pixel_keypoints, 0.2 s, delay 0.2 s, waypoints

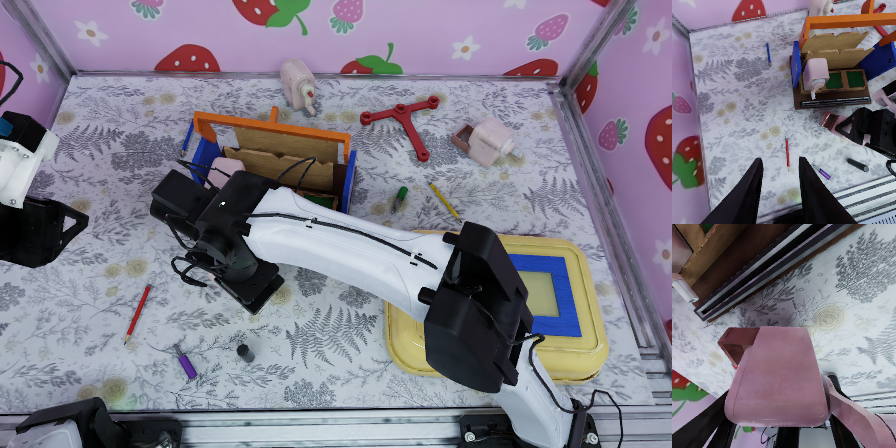R -155 86 634, -24 40 88, 77 64 -8, 78. L -333 -6 506, 12 -11 99, 97 24 -9, 35. Camera 696, 3 -47 -88

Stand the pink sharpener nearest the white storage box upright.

R400524520383572500405613484 L138511501252501501208485501
